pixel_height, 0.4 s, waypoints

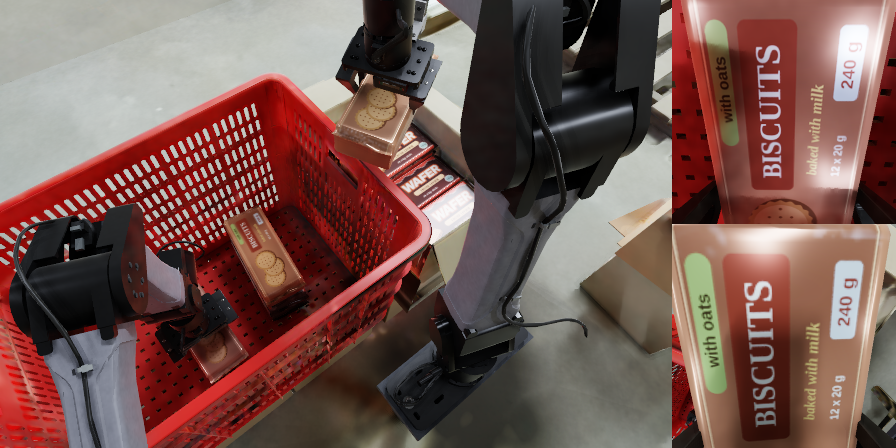R 73 447 467, 10 98 16, 91 -3 -41, 77. L -267 849 243, -8 99 10, 78 0 63, 91. Camera 911, 0 87 50, 100 0 0

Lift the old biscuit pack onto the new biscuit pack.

R347108470502455502495 L205331051501501501501
